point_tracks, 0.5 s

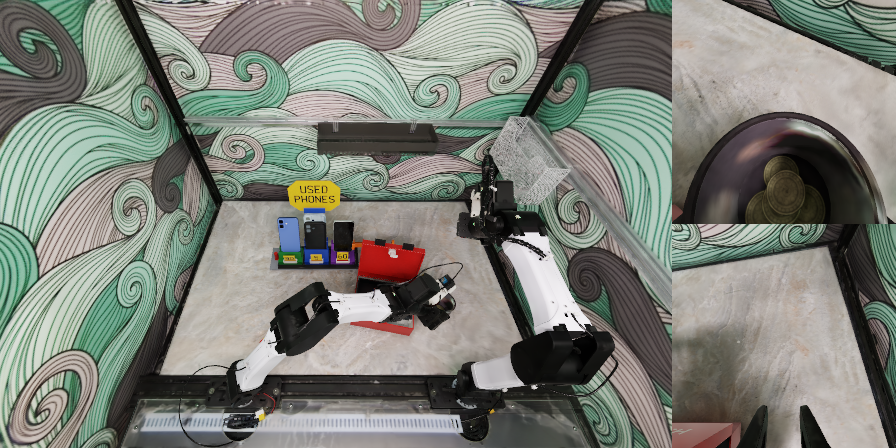R 381 10 797, 10 4 99, 98 15 -11, 23. L 311 254 838, 75 24 62, 39 59 -70, 77. Camera 894, 1 -64 -77
0: (484.8, 226.4, 0.678)
1: (459.3, 226.4, 0.799)
2: (474.4, 228.6, 0.795)
10: (415.3, 304.6, 0.763)
11: (448.3, 320.2, 0.804)
12: (427.5, 294.6, 0.872)

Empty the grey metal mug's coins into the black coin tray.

0: (484.8, 226.4, 0.678)
1: (459.1, 226.4, 0.800)
2: (474.5, 228.6, 0.795)
10: (399.9, 310.2, 0.699)
11: (424.6, 305.1, 0.782)
12: (406.0, 298.4, 0.813)
